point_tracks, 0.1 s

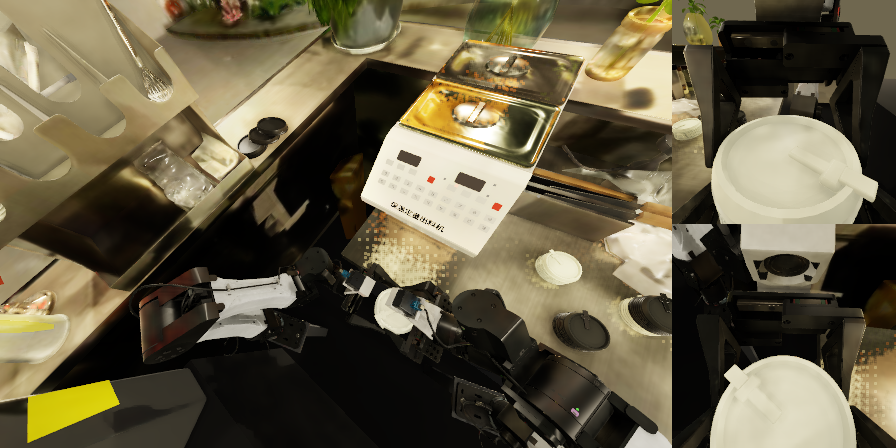R 130 179 450, -58 -1 82, 49 -80 34, 90. L 116 184 477, 86 39 -34, -50 80 -34, 95. Camera 728, -15 -45 -88
0: (459.2, 335.5, 0.351)
1: (387.9, 336.4, 0.431)
2: (408.9, 286.6, 0.468)
10: (341.6, 281.9, 0.518)
11: (377.7, 333.4, 0.457)
12: (399.4, 284.7, 0.497)

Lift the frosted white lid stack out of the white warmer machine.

0: (459.3, 335.4, 0.352)
1: (388.5, 335.1, 0.432)
2: (408.7, 287.5, 0.467)
10: (344.7, 283.3, 0.518)
11: (381.6, 334.8, 0.457)
12: (402.5, 285.9, 0.498)
